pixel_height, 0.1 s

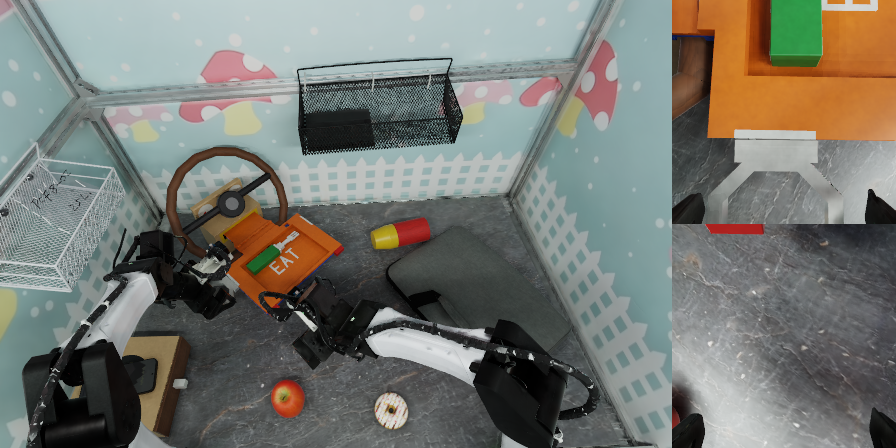R -70 774 326, -39 86 32, 65 1 76, 91. L -306 746 423, 36 85 38, 74 -1 -67, 91. Camera 861, -3 77 64, 100 3 0

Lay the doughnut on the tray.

R348363090501490502501 L217296153498498499501
